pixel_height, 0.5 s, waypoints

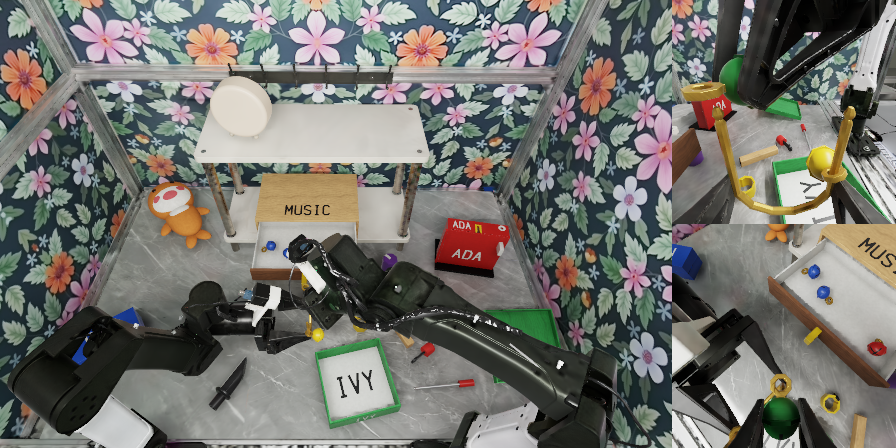R -36 628 362, -48 74 46, 68 0 73, 25. L -56 699 344, 100 1 0, 0 0 -100, 68. Camera 883, 1 76 65, 100 -1 0

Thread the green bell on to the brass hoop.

R315298239501501501490 L305320184500500500489
